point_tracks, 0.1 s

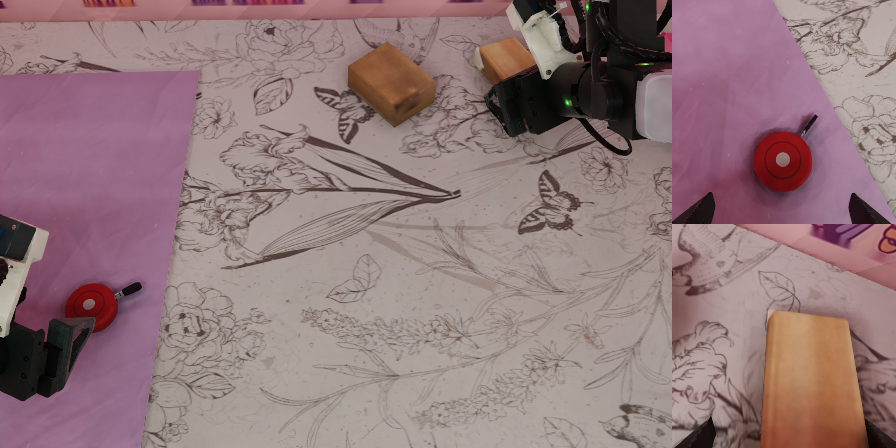R 216 -159 888, -34 -19 92, 87 -43 23, 81. L -265 82 706, 32 -22 92, 91 33 -24, 77. Camera 703, -4 -53 -85
0: (586.6, 90.4, 0.778)
1: (485.0, 104.9, 0.877)
2: (555.7, 71.4, 0.900)
10: (-50.7, 362.0, 0.596)
11: (94.8, 330.9, 0.695)
12: (9.2, 293.4, 0.718)

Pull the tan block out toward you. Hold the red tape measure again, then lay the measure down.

0: (607.0, 34.6, 0.711)
1: (493.5, 53.5, 0.809)
2: (569.7, 17.3, 0.832)
10: (-50.6, 362.3, 0.596)
11: (95.2, 331.1, 0.695)
12: (8.8, 293.4, 0.718)
